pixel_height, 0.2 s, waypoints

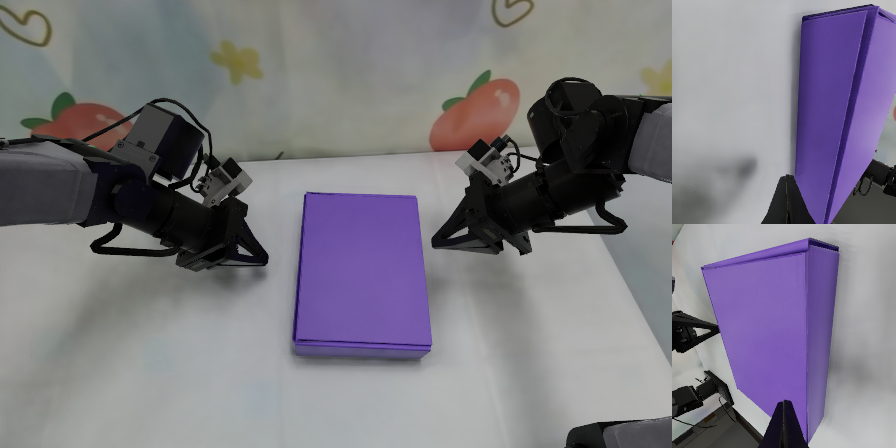R 161 444 257, -64 77 1, 77 64 -7, 0. L -75 498 253, 69 72 -1, 72 -69 -2, 0. Camera 541, 5 85 53, 100 -6 0

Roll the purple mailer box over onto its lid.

R448254081503496516500 L269260032496499498500
